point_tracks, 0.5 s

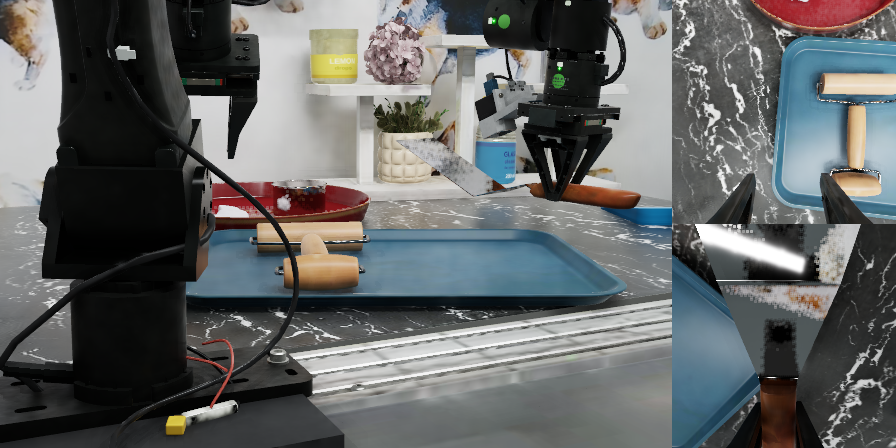R 240 -39 887, -6 97 22, 73 -11 68, 25. L -119 -70 722, -7 82 57, 99 0 12, 52. Camera 187, 0 -98 -18
0: (574.6, 73.8, 0.860)
1: (549.0, 189.6, 0.872)
2: (571.7, 186.2, 0.902)
10: (195.0, 10.0, 0.654)
11: (240.2, 143.7, 0.727)
12: (156.6, 142.9, 0.718)

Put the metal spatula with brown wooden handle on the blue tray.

0: (572.5, 41.4, 0.773)
1: (550.7, 169.1, 0.798)
2: (565.7, 167.9, 0.808)
10: (195.2, 13.8, 0.651)
11: (243.4, 149.6, 0.720)
12: (158.7, 149.8, 0.712)
